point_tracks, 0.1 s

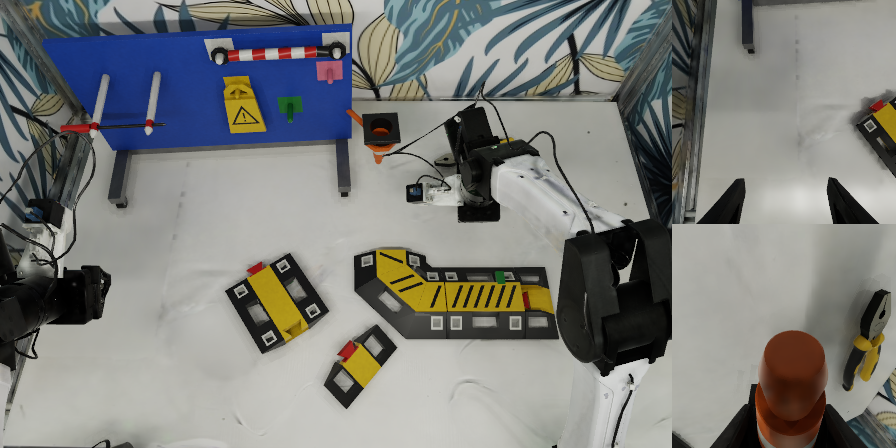R 250 -44 923, 22 12 97, 0 -99 12, 50. L -342 77 699, 3 -11 99, 100 0 -3, 57. Camera 861, -2 -48 -88
0: (479.4, 186.2, 0.806)
1: (476.8, 218.4, 0.918)
2: (475.6, 179.9, 0.927)
10: (26.8, 305.3, 0.580)
11: (110.7, 281.5, 0.698)
12: (54.1, 281.3, 0.700)

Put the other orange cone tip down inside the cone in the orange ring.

0: (476.1, 187.0, 0.802)
1: (491.9, 223.1, 0.898)
2: (479.3, 193.8, 0.919)
10: (26.8, 305.3, 0.579)
11: (111.1, 281.6, 0.697)
12: (53.9, 281.3, 0.700)
